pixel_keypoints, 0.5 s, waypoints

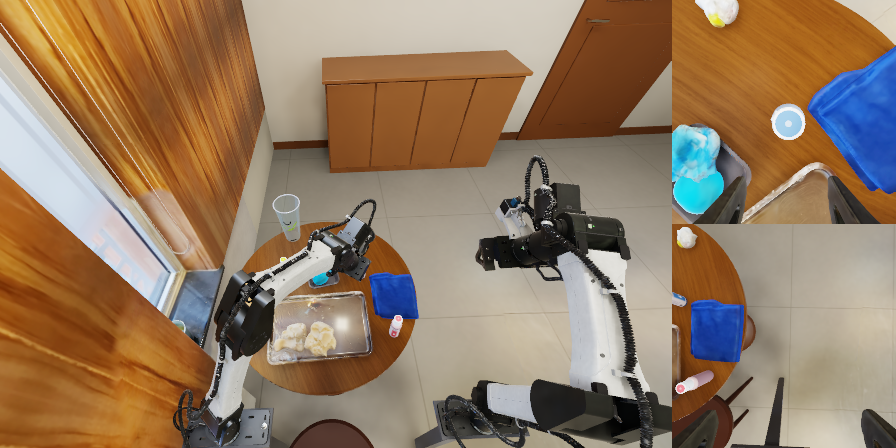R 380 76 667, -1 25 97, 100 -5 3, 94. L 58 133 889, 26 31 91, 83 41 -37, 55. Camera 871, -3 -66 -75

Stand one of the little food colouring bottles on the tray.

R698536500 L512549505531566506513553503
